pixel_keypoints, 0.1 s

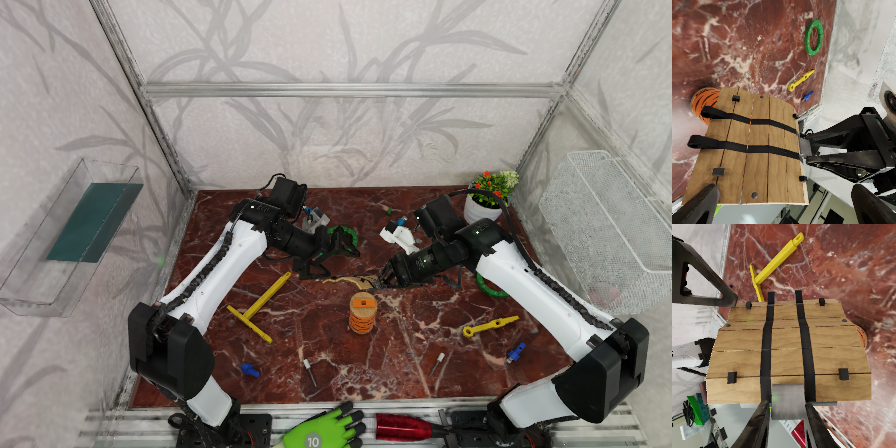R 104 130 744, -69 47 55, 67 12 74, 23. L 9 86 747, 77 43 47, 64 -52 -57, 92. Camera 885, 1 -63 -78

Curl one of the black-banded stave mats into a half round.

R595550495545581511550581488 L463541504525556504489595500
